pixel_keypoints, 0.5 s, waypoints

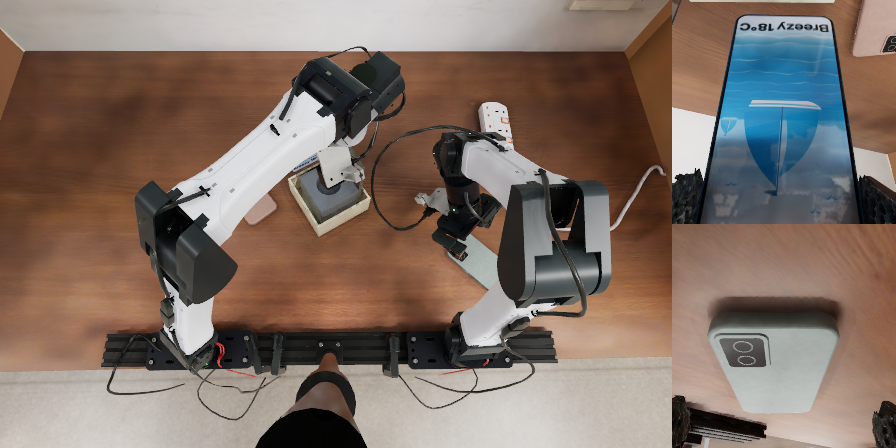R 279 30 789, 34 59 73, 69 -69 23, 90. L -52 -167 671, -34 -19 92, -85 47 -22, 76. Camera 806, 1 -34 -94

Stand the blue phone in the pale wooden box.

R623479535612561526645505529 L494361508460373515487353500
